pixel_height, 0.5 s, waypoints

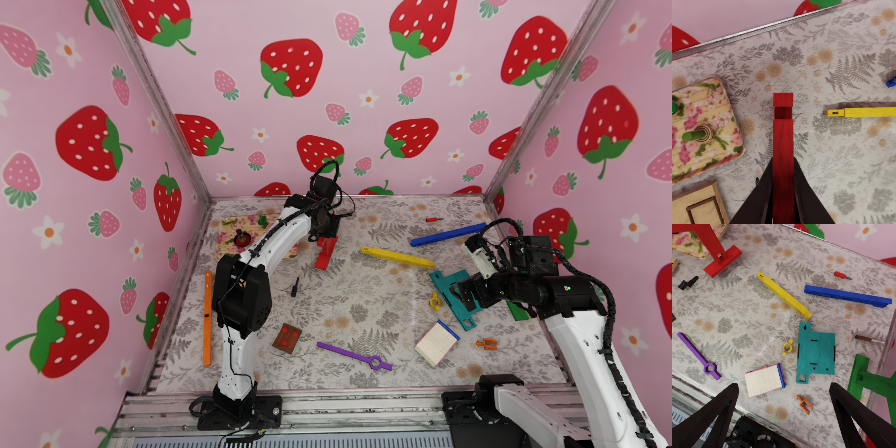R 325 651 344, -25 82 51, 90 0 44, 95. L -31 726 570, 14 88 46, 96 -1 -29, 16. Camera 893, 0 78 63, 100 0 0

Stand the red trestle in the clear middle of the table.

R469283241 L332253175502478499484
